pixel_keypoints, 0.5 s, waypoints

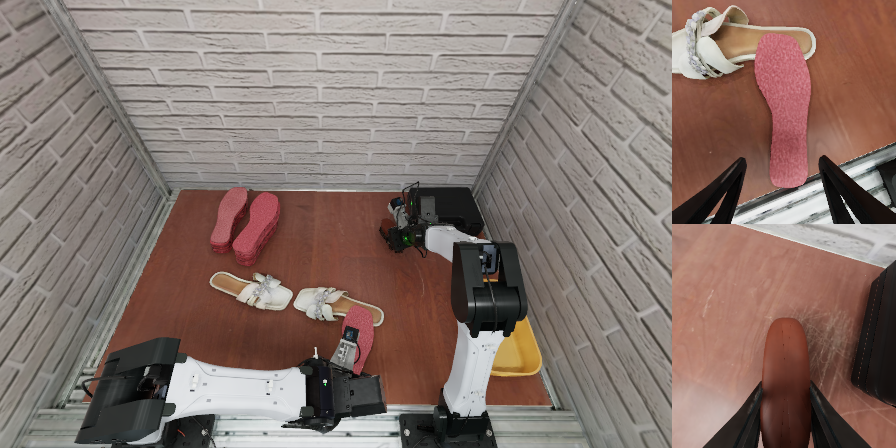R 189 38 939, -24 5 97, 93 -28 24, 43. L 16 339 673, 18 19 97, 94 26 -22, 74. Camera 802, 1 -63 -78

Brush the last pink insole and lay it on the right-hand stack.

R577517500552521502565514498 L502762506531743508489718505
